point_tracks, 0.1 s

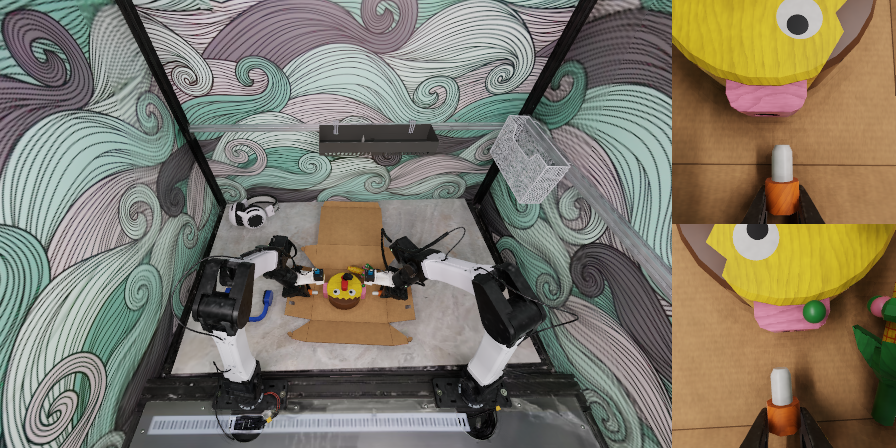R 160 233 921, -42 56 71, 9 -76 65, 19. L -98 235 937, 52 59 62, -3 74 -68, 18. Camera 890, -1 -65 -76
0: (404.5, 277.8, 0.835)
1: (383.4, 298.2, 0.908)
2: (383.1, 287.6, 0.933)
10: (285.5, 275.7, 0.863)
11: (307.1, 297.1, 0.924)
12: (308.2, 287.2, 0.950)

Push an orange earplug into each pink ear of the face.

0: (404.1, 276.8, 0.838)
1: (382.3, 294.2, 0.917)
2: (382.2, 288.8, 0.930)
10: (286.1, 274.1, 0.857)
11: (309.0, 293.0, 0.923)
12: (309.6, 287.7, 0.936)
